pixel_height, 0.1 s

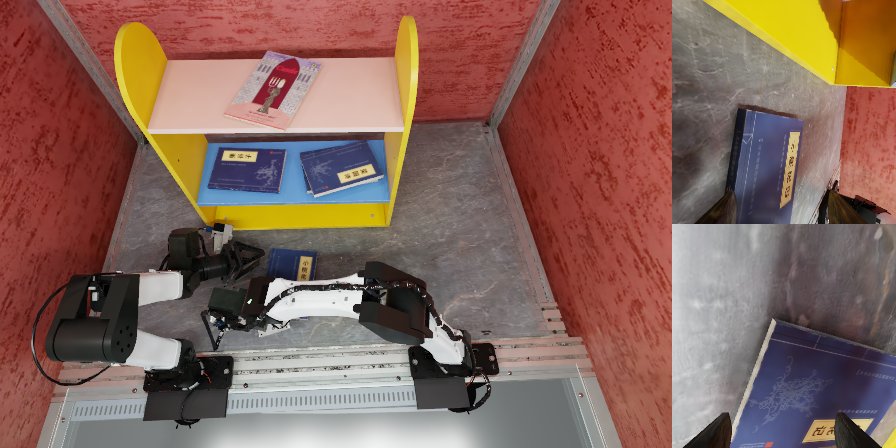R -171 863 252, -8 95 32, -27 -33 91, 60. L -222 861 381, 81 45 39, 44 -89 10, 54. Camera 919, -2 87 49, 100 2 0

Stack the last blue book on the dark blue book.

R273308056500500500501 L259258067505510495501
